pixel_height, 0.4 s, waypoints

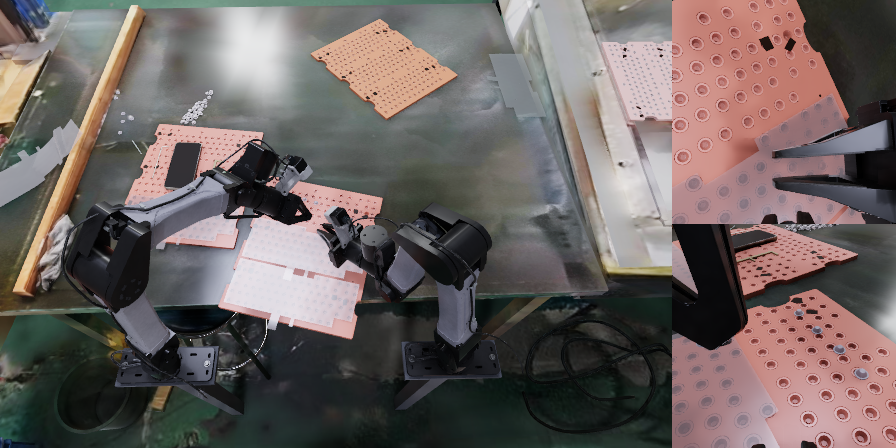R -23 871 494, -71 26 65, 68 2 74, 17. L -66 813 501, 67 73 13, 64 -48 -59, 11. Camera 932, 1 86 51, 100 -1 0

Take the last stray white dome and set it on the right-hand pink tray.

R323228067503500502499 L307217103497499502497
